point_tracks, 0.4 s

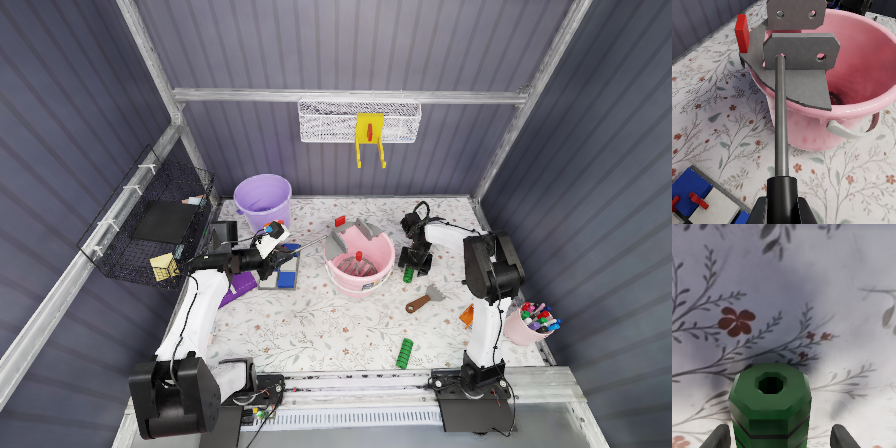R 266 169 981, 0 65 76, 94 27 -23, 54. L -137 86 767, 73 -3 68, 53 65 -54, 16. Camera 878, 1 -64 -76
0: (418.3, 252.1, 0.889)
1: (400.4, 268.2, 0.989)
2: (421.0, 274.5, 0.972)
10: (246.1, 260.2, 0.685)
11: (289.9, 259.5, 0.757)
12: (284.3, 250.3, 0.777)

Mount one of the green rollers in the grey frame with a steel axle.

0: (417.4, 253.2, 0.891)
1: (399.4, 268.9, 0.991)
2: (420.0, 275.2, 0.975)
10: (246.1, 260.1, 0.685)
11: (288.6, 257.4, 0.762)
12: (285.5, 252.3, 0.772)
